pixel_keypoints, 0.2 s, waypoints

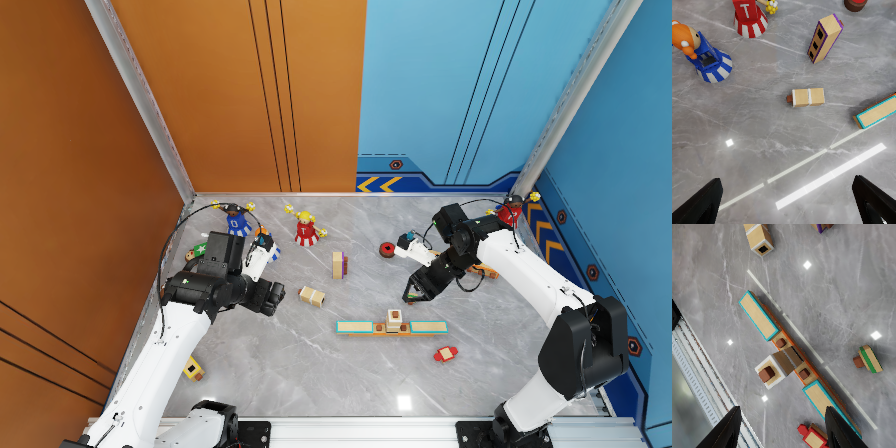R 182 161 813, -51 61 61, 60 -25 76, 61. L -162 142 769, 27 16 95, 90 32 -31, 93. Camera 883, 0 -64 -77

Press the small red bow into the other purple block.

R625579453584637465607615459 L399595498450607500405577499
